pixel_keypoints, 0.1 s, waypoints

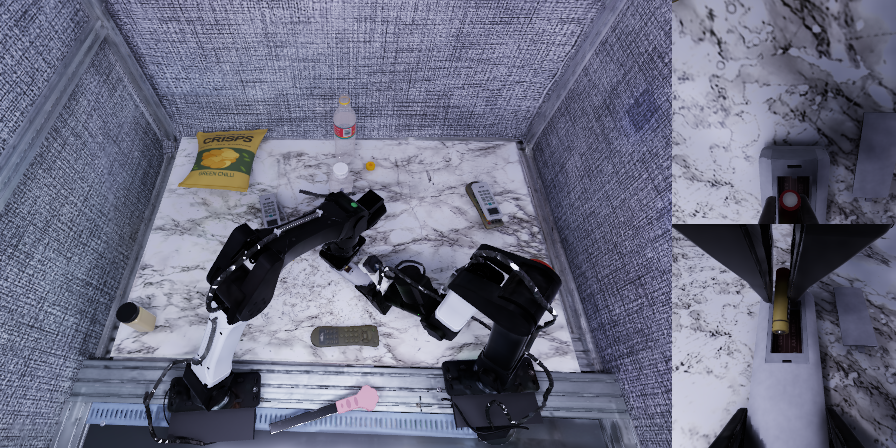R 76 147 921, -67 -19 72, 61 -69 39, 44. L 10 92 919, -7 45 89, 63 -67 39, 9. Camera 882, -3 -51 -86

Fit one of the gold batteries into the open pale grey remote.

R566608501525594505533576495 L509527501507549500502558504
